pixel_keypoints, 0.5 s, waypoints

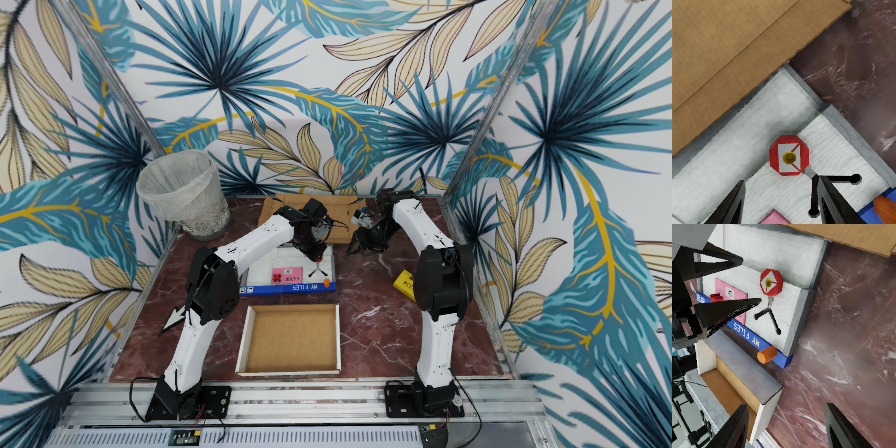R 65 92 787, -61 60 52, 74 18 65, 55. L -76 99 859, 16 45 88, 75 52 -41, 51. Camera 798, 1 -62 -78

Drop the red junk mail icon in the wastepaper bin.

R546510500511541496529545504 L471521502489550501472531505
